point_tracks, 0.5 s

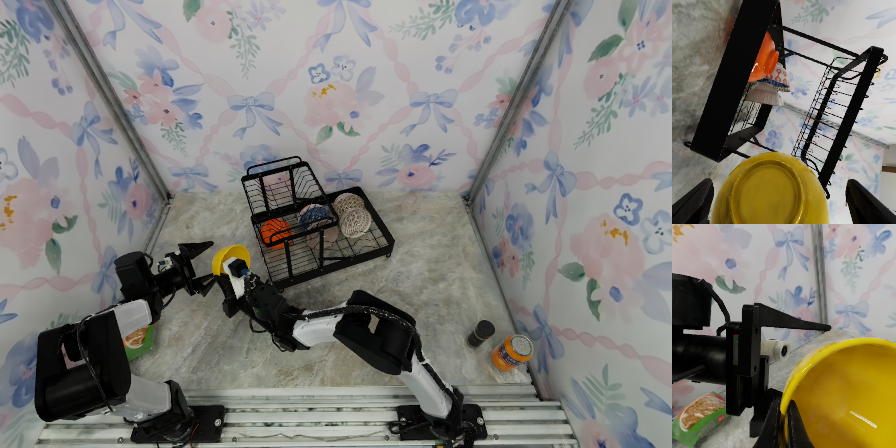R -289 135 805, -82 -46 35, 56 -49 67, 5. L -329 96 861, 71 -40 59, -8 -87 -49, 93. Camera 895, 2 -64 -77
0: (255.0, 304.7, 0.763)
1: (215.9, 281.4, 0.797)
2: (224.1, 275.3, 0.814)
10: (167.0, 282.7, 0.791)
11: (206.9, 242.3, 0.834)
12: (218.1, 276.7, 0.889)

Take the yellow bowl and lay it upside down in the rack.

0: (255.0, 304.8, 0.763)
1: (216.8, 280.8, 0.799)
2: (223.2, 276.0, 0.812)
10: (173.2, 283.6, 0.799)
11: (212.1, 243.4, 0.844)
12: (223.2, 278.1, 0.897)
